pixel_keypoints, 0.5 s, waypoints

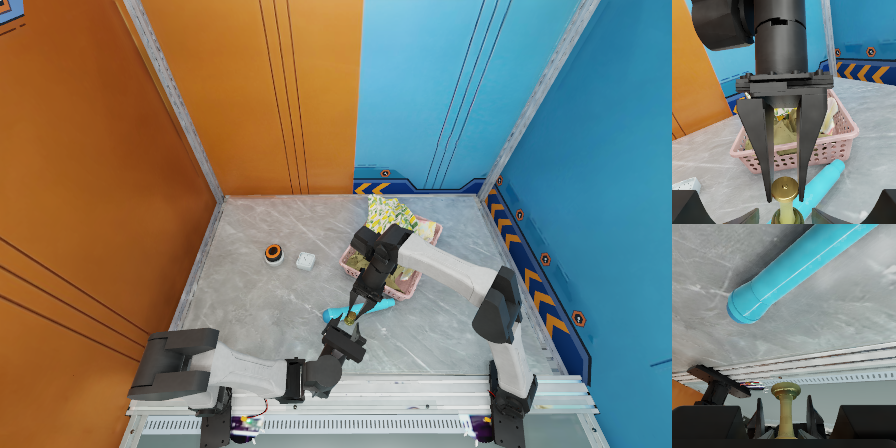R 45 238 727, -39 82 42, 86 49 -17, 18. L 33 265 748, 45 -62 64, 86 50 -12, 45. Camera 879, -1 -64 -77

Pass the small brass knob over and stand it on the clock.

R537584500514631498520637502 L492706503525655501502633504
